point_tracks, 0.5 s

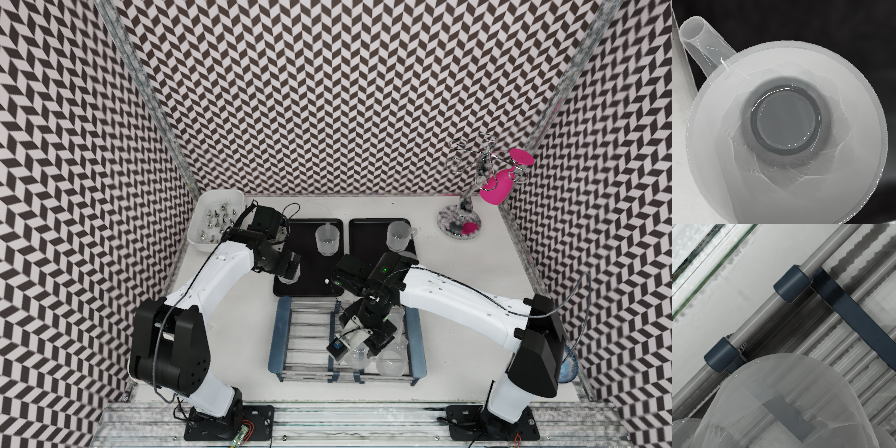R 52 268 724, -21 78 59, -69 -55 47, 66. L -159 113 884, 10 31 95, 96 20 -17, 91. Camera 887, 0 -63 -78
0: (374.3, 310.0, 0.653)
1: (373.4, 356.9, 0.704)
2: (345.7, 329.3, 0.745)
10: (264.7, 255.5, 0.771)
11: (297.4, 269.5, 0.875)
12: (259.8, 260.4, 0.894)

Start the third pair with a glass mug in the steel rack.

0: (373.3, 321.3, 0.691)
1: (364.6, 357.5, 0.753)
2: (351.0, 343.5, 0.773)
10: (270.7, 258.8, 0.815)
11: (300.9, 271.8, 0.919)
12: (264.9, 263.0, 0.938)
